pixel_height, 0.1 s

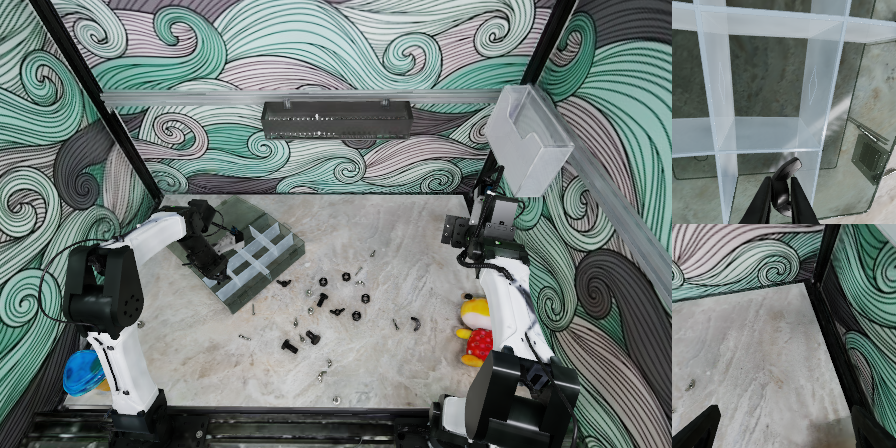R 320 621 506, 16 64 76, 98 0 -21, 92. L -329 799 485, 17 98 -3, 77 -16 -62, 14. Camera 866, -1 76 64, 100 1 0

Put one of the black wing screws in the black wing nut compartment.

R470229245 L223279051502500500486
